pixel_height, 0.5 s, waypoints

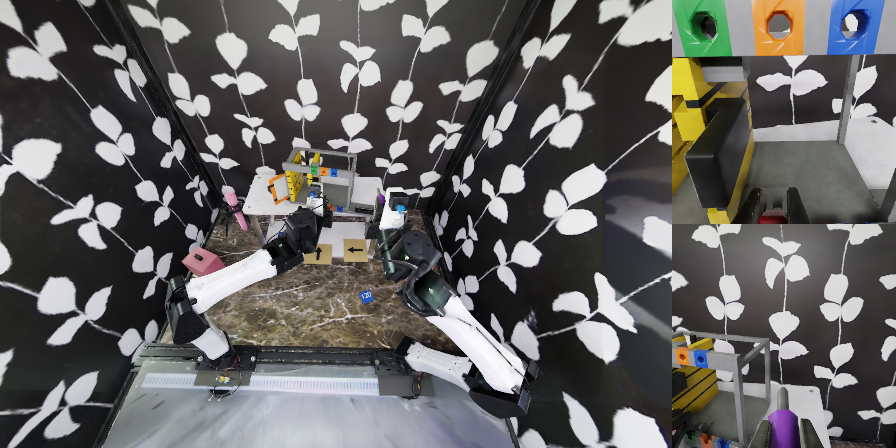R 122 390 398, -8 -14 99, 100 0 8, 18. L -36 496 516, 19 0 98, 98 0 -19, 14. Camera 908, 2 77 64, 100 -2 0

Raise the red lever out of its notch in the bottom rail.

R381202518500501500482 L321198414500500500518
